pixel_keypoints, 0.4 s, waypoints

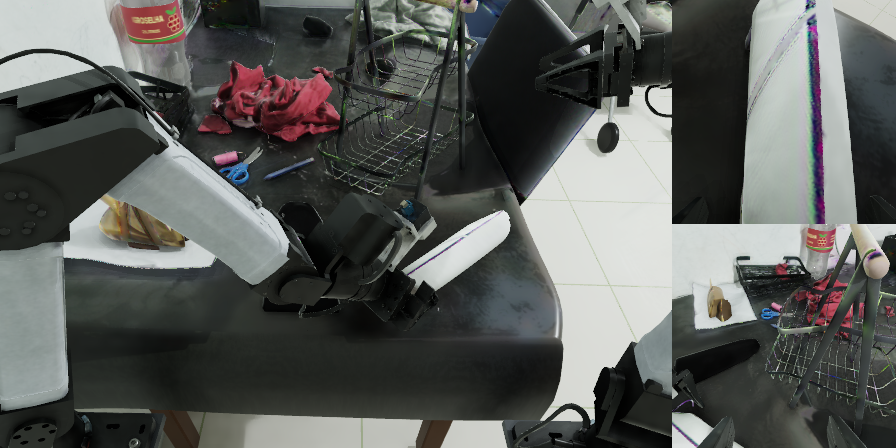R 273 -195 584, -87 -3 49, 39 -64 66, 55. L 104 84 656, 64 15 75, 60 50 -62, 90. Camera 560, 1 -71 -70

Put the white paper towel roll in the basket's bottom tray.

R823254498708295497713256502 L533570522611604518559544513
